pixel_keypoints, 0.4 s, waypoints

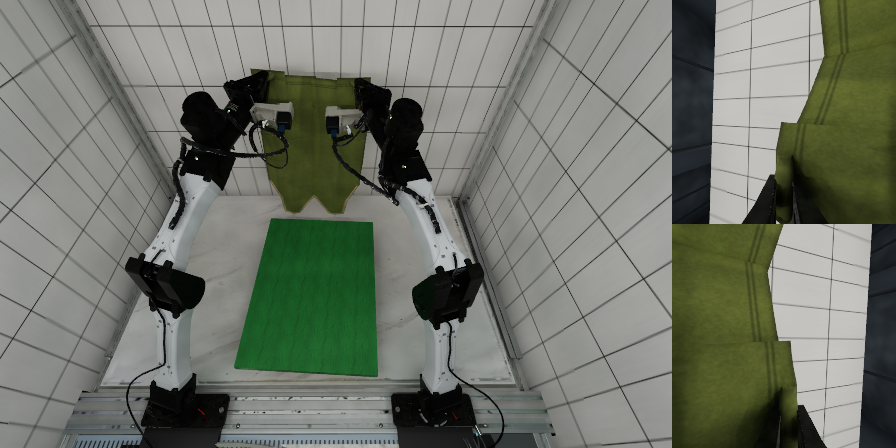R 53 -316 677, -40 -87 30, -5 -30 -95, 11. L -162 -329 670, 47 -85 24, 1 28 96, 11. Camera 886, 0 -63 -78

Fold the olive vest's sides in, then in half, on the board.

R549349473525289459525279473 L398341489428283478426273494
